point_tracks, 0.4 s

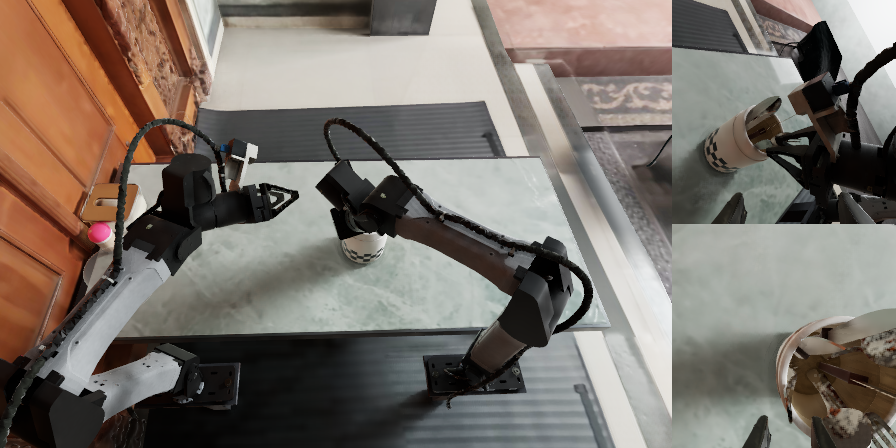R 36 -12 819, -10 1 99, 95 -30 10, 26. L -95 -51 712, 81 -22 55, 56 -1 -83, 55. Camera 892, 1 -51 -86
0: (362.5, 216.7, 0.700)
1: (342.8, 221.6, 0.817)
2: (362.9, 215.3, 0.822)
10: (223.2, 209.8, 0.646)
11: (294.8, 195.3, 0.681)
12: (276.6, 198.2, 0.743)

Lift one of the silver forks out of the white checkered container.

0: (361.4, 218.2, 0.718)
1: (340.5, 219.9, 0.834)
2: (360.5, 214.0, 0.840)
10: (223.2, 209.8, 0.646)
11: (294.8, 195.3, 0.681)
12: (276.6, 198.2, 0.744)
